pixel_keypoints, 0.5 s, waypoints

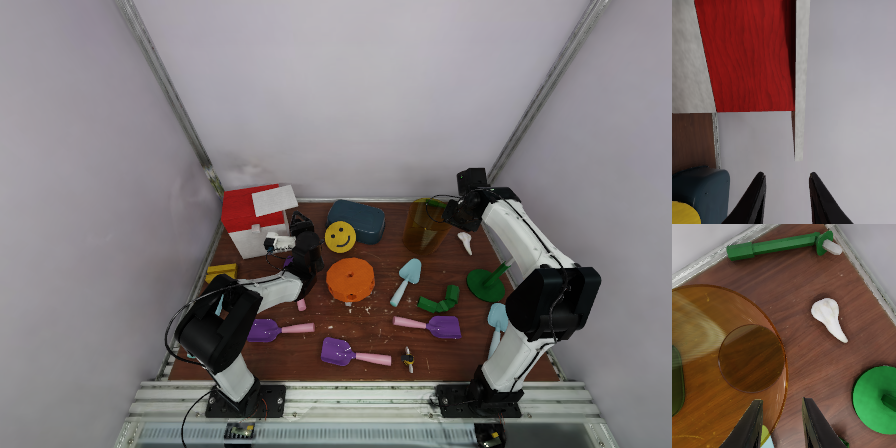R 396 -9 797, 22 21 95, 86 43 -29, 27. L -123 -18 767, -34 -72 61, 1 -65 -76, 35. Camera 800, -1 -64 -77

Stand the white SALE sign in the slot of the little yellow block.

R629482500613493498625500502 L470526501459476504461490495
